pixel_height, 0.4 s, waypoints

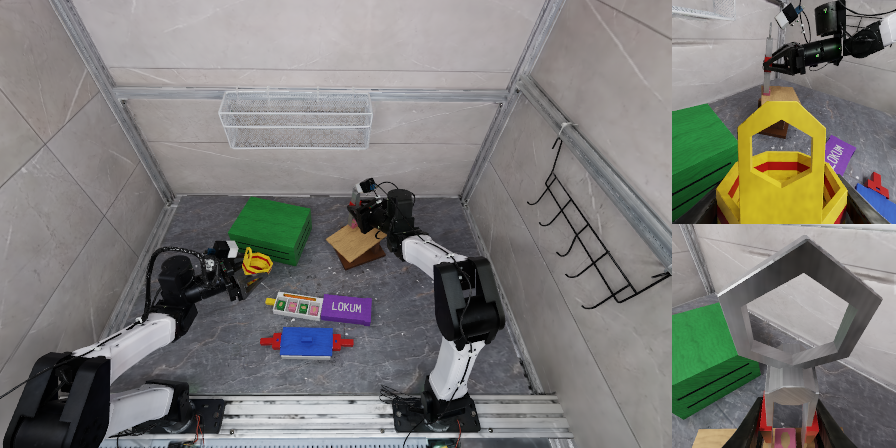R 67 676 647, -61 29 74, 77 -2 64, 31. L -193 678 435, 85 12 51, 52 -11 -84, 67. Camera 877, 1 76 65, 100 -1 0

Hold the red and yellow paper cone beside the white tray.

R355209192499499500498 L257266200501500500489
